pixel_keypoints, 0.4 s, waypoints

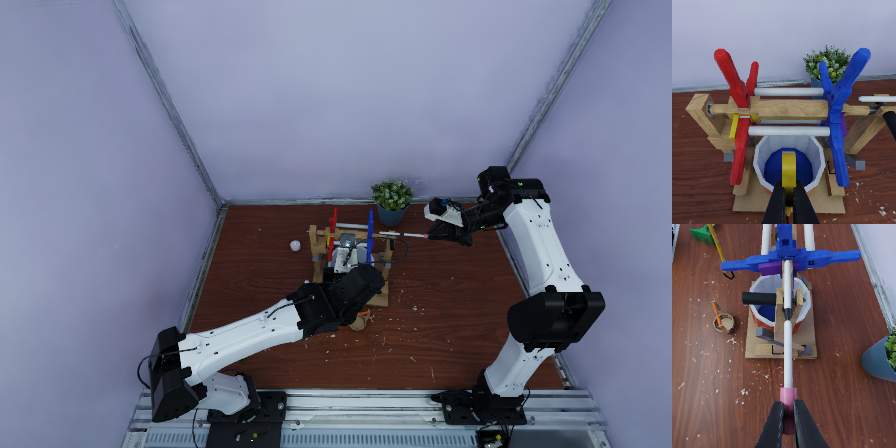R 256 28 752, -67 35 65, 12 -82 56, 11. L 30 90 713, 10 -44 89, 99 6 -8, 8. Camera 895, -3 -64 -77

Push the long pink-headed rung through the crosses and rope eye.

R636490495591519501590510493 L508599500515554501508553500
